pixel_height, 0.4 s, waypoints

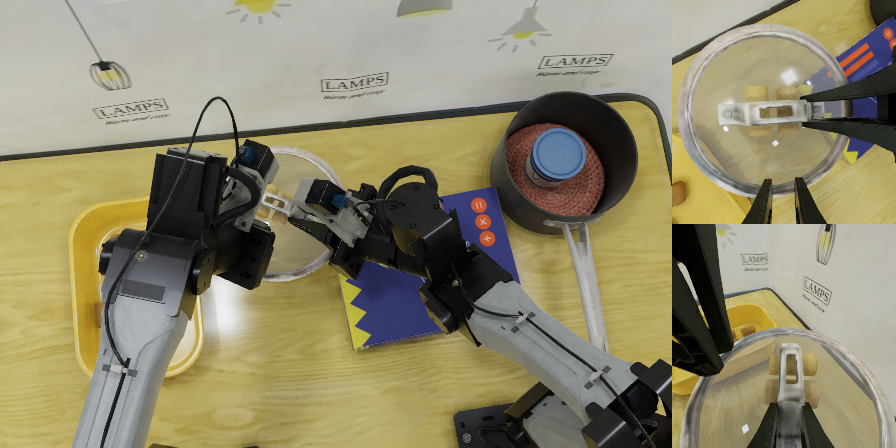R -43 890 233, -86 36 35, 38 0 92, 18. L -95 860 198, 31 90 30, 89 -17 -41, 17. Camera 1056, 0 97 24, 100 0 0

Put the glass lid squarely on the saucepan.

R358204179502519499482 L231253229553518483522
